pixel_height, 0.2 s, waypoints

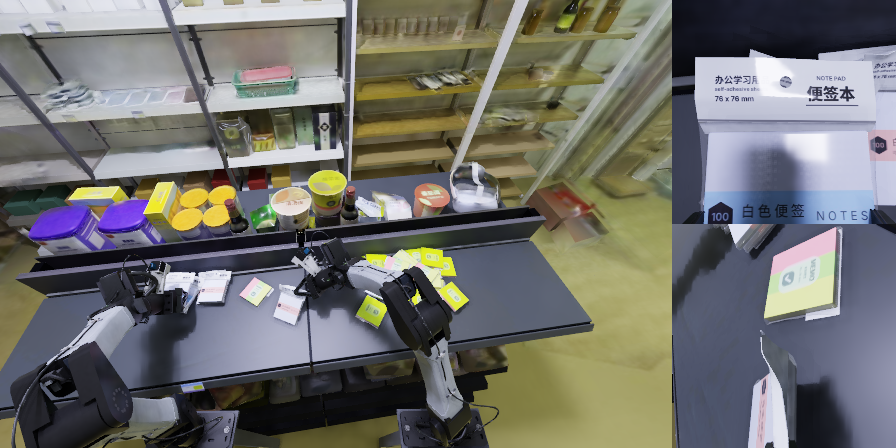R -127 786 391, -85 52 -12, 28 62 73, 5. L -506 770 368, -4 80 60, 100 1 5, 76. Camera 854, -1 76 65, 100 1 0

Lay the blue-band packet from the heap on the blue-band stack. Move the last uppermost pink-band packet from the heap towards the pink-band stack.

R299293052501500500495 L174296072503505499459
